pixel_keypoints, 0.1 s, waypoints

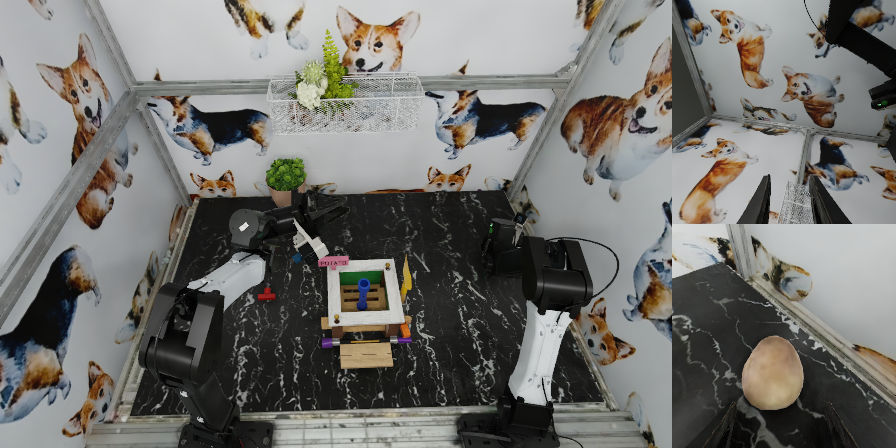R 532 56 1079, 57 -18 80, 76 47 -44, 66. L 11 -36 697, 96 -24 -15, 27 61 74, 28. Camera 891, -1 -64 -76

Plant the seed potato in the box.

R663537506654511507684533506 L450495499508484495502464502
